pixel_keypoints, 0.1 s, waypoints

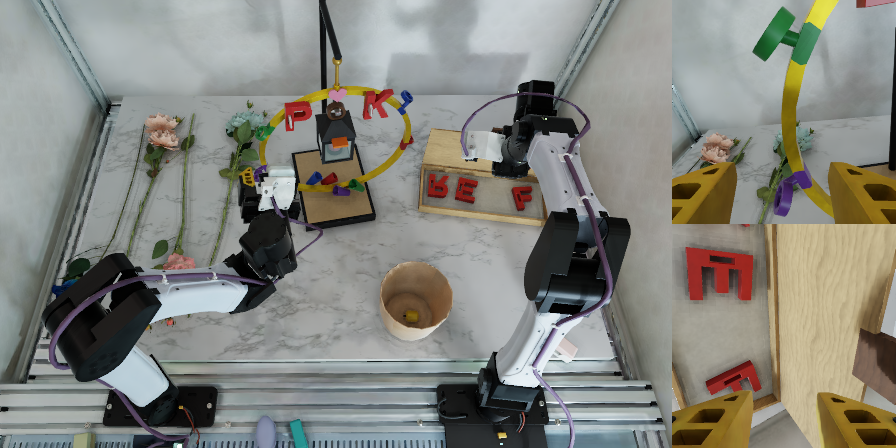R 348 -136 1004, 8 2 100, 13 -99 1, 31. L -130 -92 880, -20 -86 47, 95 -6 30, 45. Camera 950, 1 -50 -87

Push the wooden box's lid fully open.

R678370535660397532663366529 L438510499444424498412425500
